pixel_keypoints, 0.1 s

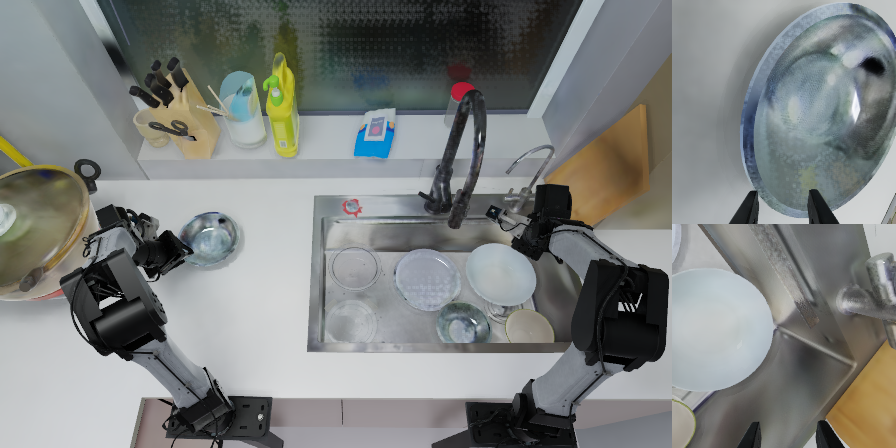R 471 29 1018, 23 5 97, 51 -86 -8, 34. L -371 78 1016, 34 11 93, 75 -64 -19, 31. Camera 1167, -2 -52 -85

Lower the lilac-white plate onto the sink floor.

R702515500683533500697502500 L305539498350528498335550501
